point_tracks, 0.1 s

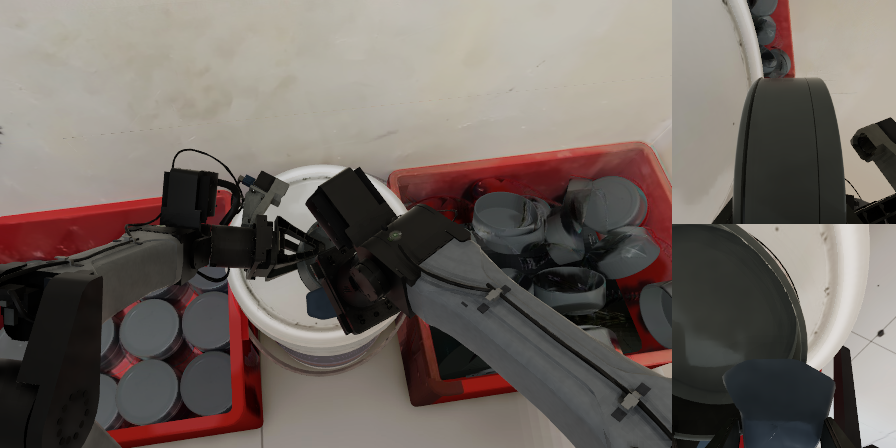R 3 96 627, -27 32 91, 46 87 -17, 47. L -33 41 676, 96 8 28, 29 -35 -89, 43. Camera 718, 0 -44 -90
0: (369.0, 276.5, 0.518)
1: (327.1, 274.1, 0.632)
2: (350.3, 319.3, 0.621)
10: (227.2, 246.8, 0.643)
11: (318.6, 246.0, 0.648)
12: (307.7, 259.1, 0.704)

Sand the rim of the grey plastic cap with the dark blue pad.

0: (373.2, 269.3, 0.497)
1: (341.2, 280.1, 0.610)
2: (349.2, 296.8, 0.606)
10: (228.2, 250.6, 0.645)
11: (314.7, 254.5, 0.674)
12: (310.9, 258.7, 0.691)
